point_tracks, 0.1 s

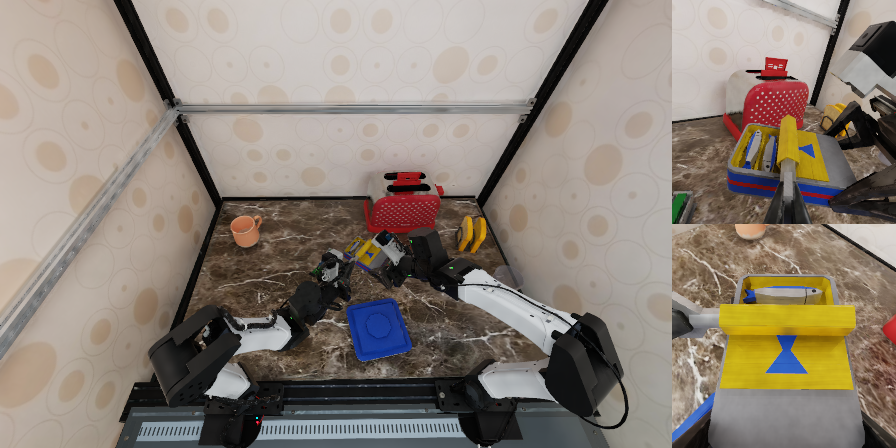R 126 117 812, -62 5 79, 61 -61 51, 76. L 42 112 776, 61 -61 51, 78 34 -53, 5. Camera 879, 0 -64 -77
0: (413.7, 267.0, 0.717)
1: (370.3, 275.6, 0.787)
2: (387.7, 253.2, 0.836)
10: (323.6, 296.1, 0.716)
11: (354.5, 266.2, 0.770)
12: (347.4, 262.5, 0.783)

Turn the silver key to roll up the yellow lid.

0: (414.0, 266.8, 0.718)
1: (371.7, 273.8, 0.791)
2: (387.2, 254.0, 0.834)
10: (326.6, 298.1, 0.711)
11: (356.1, 268.3, 0.772)
12: (351.0, 263.2, 0.773)
